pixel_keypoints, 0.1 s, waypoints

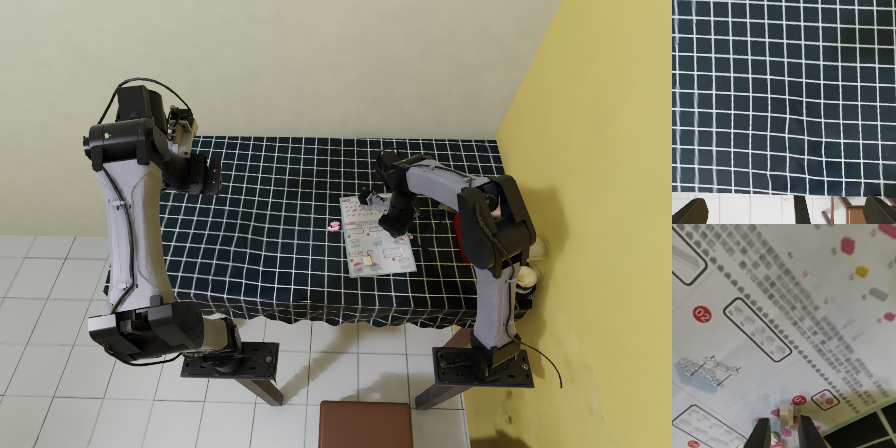R 158 19 990, 1 52 85, 57 -71 42, 18. L -276 -83 729, 2 8 100, 100 3 -2, 92. Camera 879, -1 -52 -85

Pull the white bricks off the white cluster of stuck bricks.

R565474506556521502564503506 L331415500
